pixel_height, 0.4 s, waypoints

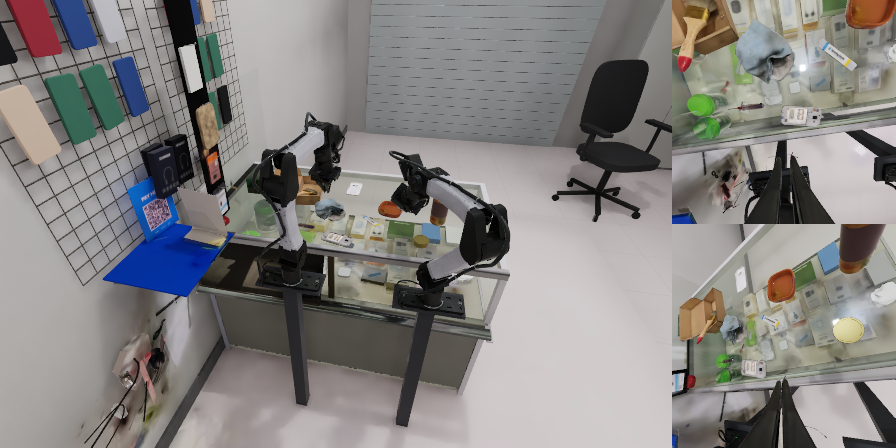R 225 649 1014, -10 77 63, 80 44 -41, 0. L -35 630 1103, 6 98 21, 93 2 -37, 7. Camera 845, 0 58 81, 100 0 0

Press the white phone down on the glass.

R364225119524543543500 L345210132478513509499
